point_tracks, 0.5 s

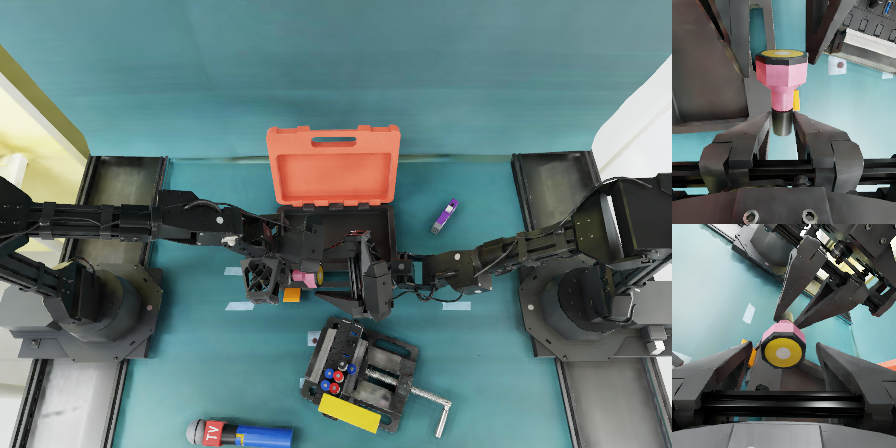R -30 93 772, -95 4 30, -9 -98 -15, 63. L -91 93 782, 28 42 86, -7 91 -42, 21. Camera 873, -2 -42 -91
0: (384.0, 274.4, 0.736)
1: (321.7, 296.6, 0.779)
2: (317.2, 252.9, 0.766)
10: (258.9, 250.6, 0.678)
11: (285.8, 284.9, 0.773)
12: (288.4, 263.9, 0.790)

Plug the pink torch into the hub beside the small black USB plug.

0: (382.8, 275.1, 0.736)
1: (320.3, 297.3, 0.778)
2: (315.8, 253.0, 0.764)
10: (259.0, 250.5, 0.678)
11: (286.7, 279.3, 0.777)
12: (288.0, 269.0, 0.785)
